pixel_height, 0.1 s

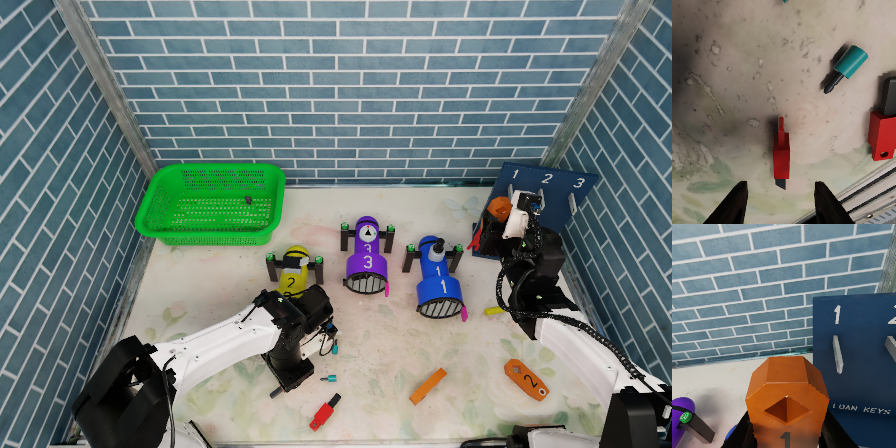R 337 638 532, 1 17 99, 99 11 -2, 40. L -100 827 266, -3 100 -5, 62 -2 -79, 46. Camera 886, 0 78 63, 100 0 0

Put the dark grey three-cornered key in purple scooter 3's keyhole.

R507223243506510489460 L289374059500500502500
